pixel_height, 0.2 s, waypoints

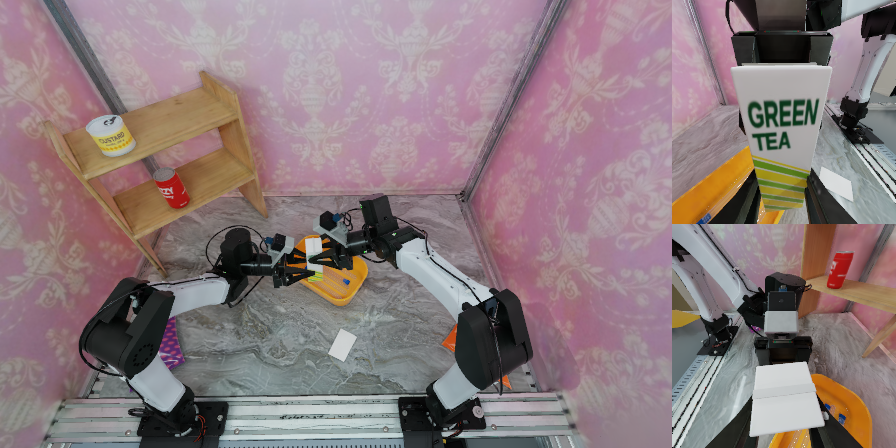R -55 618 420, -94 34 -1, -1 1 100, 40. L -68 675 418, 100 8 2, 2 -1 -100, 39. Camera 870, 0 77 64, 100 0 0

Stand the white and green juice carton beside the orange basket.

R314252253501501500486 L310266194500500500492
